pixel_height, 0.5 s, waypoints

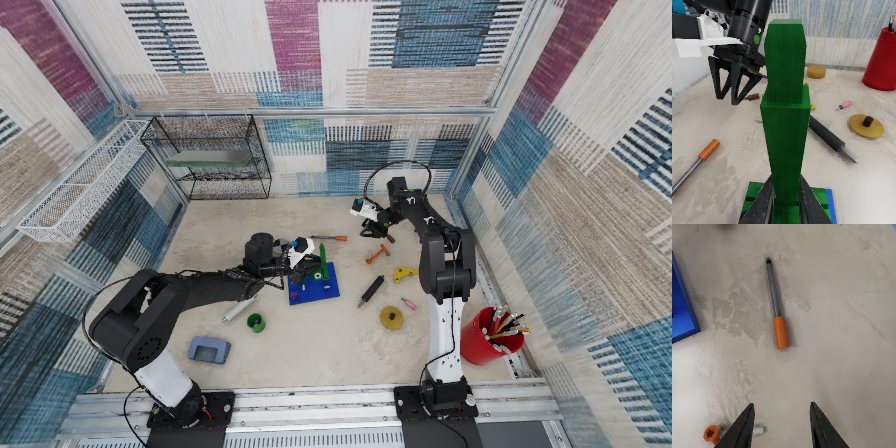R 91 708 541, -61 77 17, 27 0 96, 38. L -54 663 384, 93 28 26, 27 1 -96, 16. Camera 794, -1 78 62, 100 1 0

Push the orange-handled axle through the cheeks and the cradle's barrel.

R357232058499484506499 L320262131500500500484
